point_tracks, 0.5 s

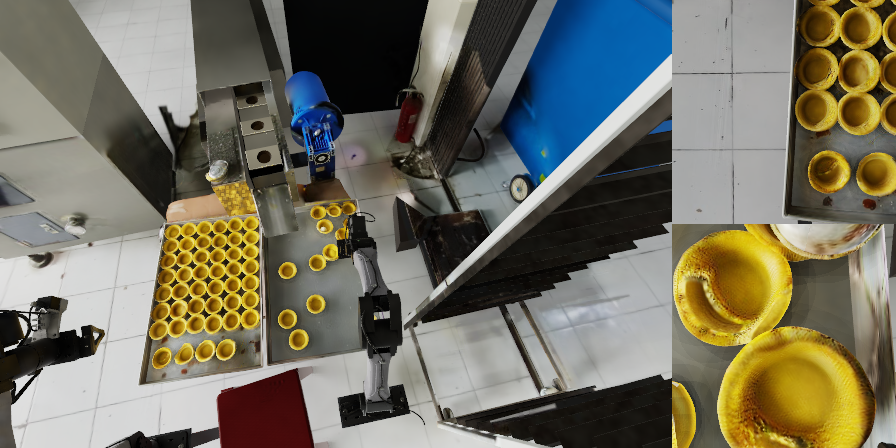R 63 87 1102, -4 7 100, 100 -8 5, 76. L -626 278 727, -10 8 99, 98 -18 11, 92. Camera 1062, 0 -50 -87
0: (356.8, 248.0, 0.982)
1: (340.2, 248.6, 1.099)
2: (366.0, 246.5, 1.104)
10: (34.7, 356.1, 0.607)
11: (103.7, 333.2, 0.733)
12: (54.4, 343.3, 0.720)

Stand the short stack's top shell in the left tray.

0: (357.1, 244.4, 0.999)
1: (340.3, 244.1, 1.116)
2: (365.7, 241.8, 1.121)
10: (34.6, 356.2, 0.607)
11: (103.7, 333.2, 0.732)
12: (54.4, 343.2, 0.720)
